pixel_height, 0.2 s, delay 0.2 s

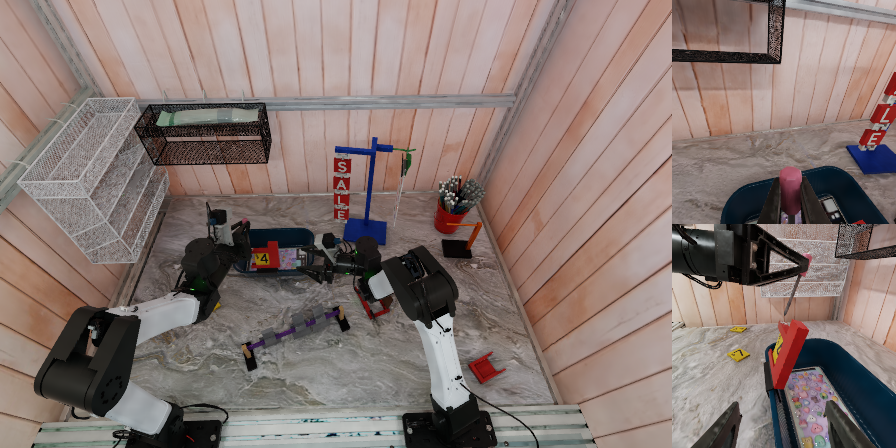R -92 770 512, -99 0 15, 15 -1 99, 60. L -241 676 554, 26 9 96, 96 -12 -25, 13. Camera 893, 0 77 64, 100 0 0

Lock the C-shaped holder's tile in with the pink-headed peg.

R303259123500500500501 L245226218503502501495
